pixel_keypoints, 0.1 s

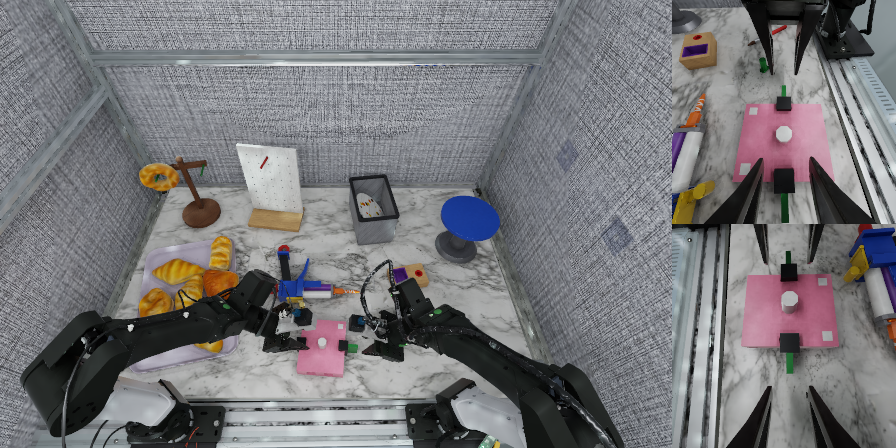R 74 288 813, -62 45 64, 7 -78 62, 36. L -74 271 806, 76 45 46, -8 77 -63, 44. Camera 878, 0 -63 -78

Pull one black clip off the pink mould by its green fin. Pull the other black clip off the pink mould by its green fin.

R568660500530699497531660503 L426645500
